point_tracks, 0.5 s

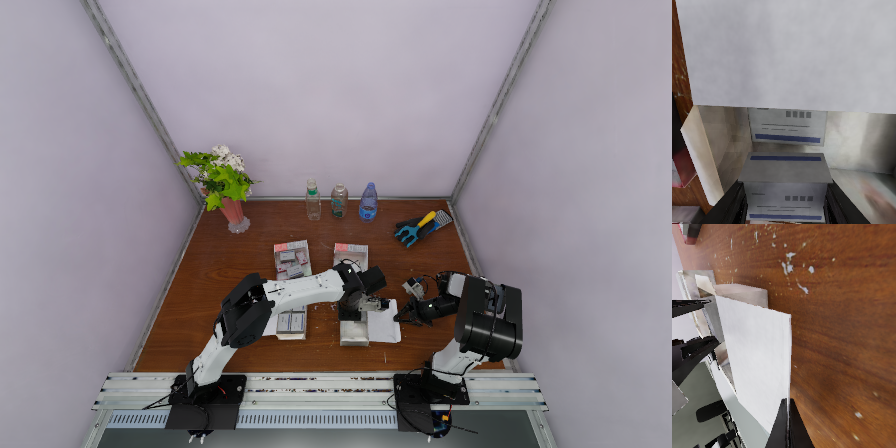R 194 298 841, -76 42 49, 64 50 58, 1. L 44 274 853, 5 53 85, -3 85 -53, 48. Camera 889, 0 -64 -77
0: (433.6, 308.6, 0.782)
1: (395.9, 317.5, 0.835)
2: (399.3, 319.5, 0.847)
10: (349.6, 298.7, 0.751)
11: (349.9, 320.6, 0.835)
12: (349.9, 299.1, 0.871)

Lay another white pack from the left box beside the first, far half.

0: (433.6, 308.6, 0.782)
1: (396.0, 317.6, 0.835)
2: (399.3, 319.4, 0.847)
10: (351.1, 301.4, 0.776)
11: (350.0, 324.8, 0.855)
12: (349.6, 300.1, 0.898)
